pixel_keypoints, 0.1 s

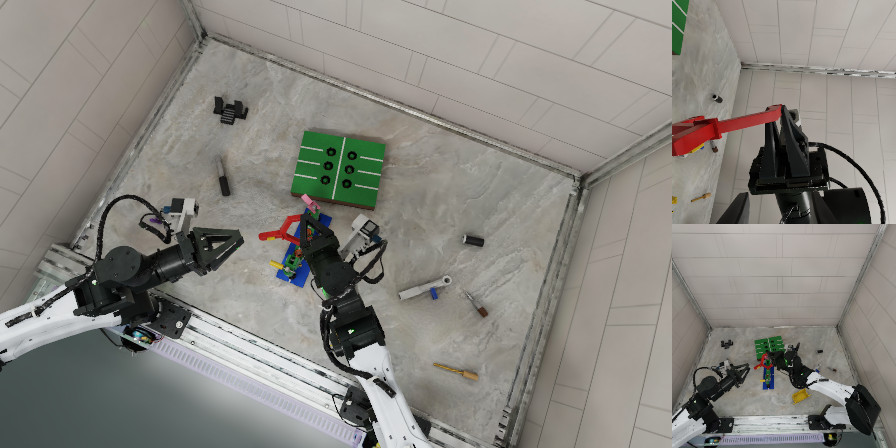R -57 -5 783, -41 -79 45, -9 -46 -89, 15. L -189 27 758, 91 -38 19, 7 -32 -94, 33. Camera 1012, 0 -26 -97

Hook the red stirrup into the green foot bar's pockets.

R493578460465494432466489445 L338560499397516500401525493
